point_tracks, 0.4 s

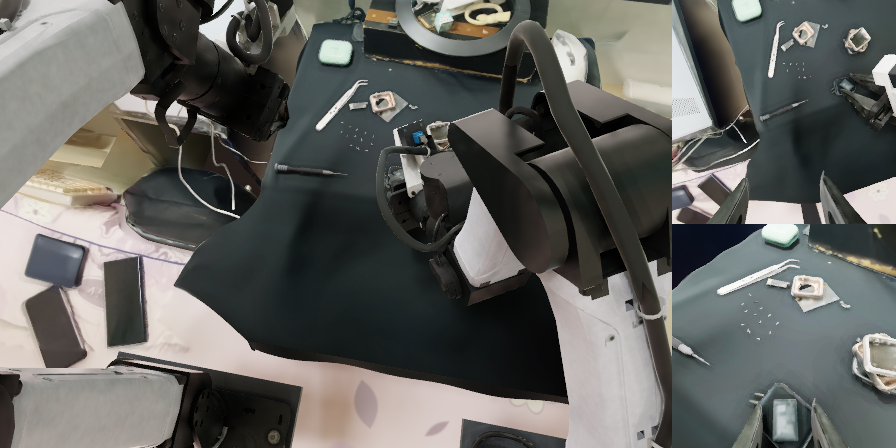R 102 -72 714, -25 -50 83, 93 -35 7, 33. L -84 -128 535, 28 2 96, 86 44 -26, 49. Camera 681, -9 -34 -94
0: (437.7, 214.9, 0.615)
1: (387.7, 182.2, 0.713)
2: (419.9, 170.1, 0.716)
10: (203.3, 76.0, 0.420)
11: (286.6, 122.3, 0.526)
12: (236.9, 99.2, 0.544)

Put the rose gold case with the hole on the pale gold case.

0: (437.0, 200.6, 0.594)
1: (384.1, 163.6, 0.686)
2: (418.2, 150.9, 0.690)
10: (205.2, 75.3, 0.421)
11: (288.2, 121.8, 0.527)
12: (238.5, 98.2, 0.545)
